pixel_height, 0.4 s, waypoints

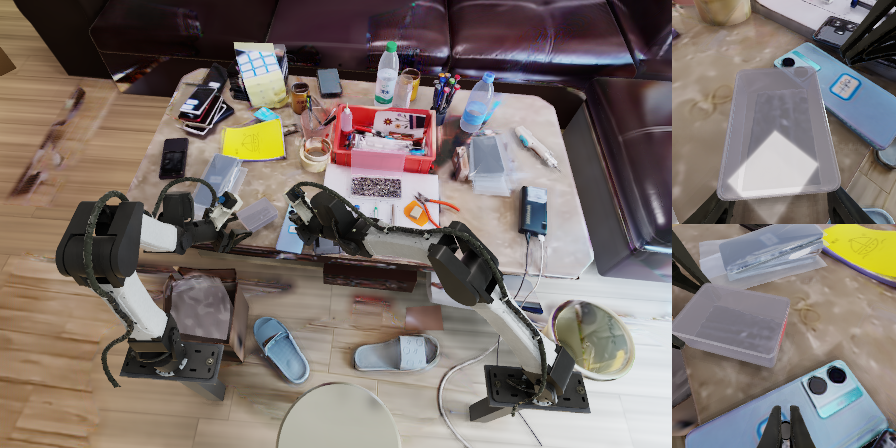R -101 889 577, -69 50 52, 60 0 80, 7. L -237 904 563, 69 54 49, 58 -1 -81, 62. Camera 944, 1 85 53, 100 -1 0

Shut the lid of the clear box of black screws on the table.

R283223053503496504493 L242225040500500500493
